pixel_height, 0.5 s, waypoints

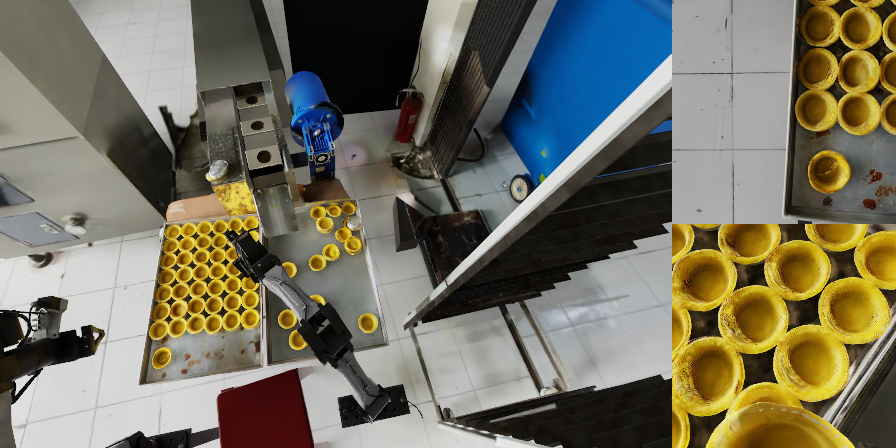R -300 935 411, -46 75 47, 69 -3 72, 60. L -626 768 122, -10 90 43, 98 1 21, 92. Camera 1062, 0 87 50, 100 0 0

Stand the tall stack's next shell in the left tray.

R194321096496441501498 L079338294
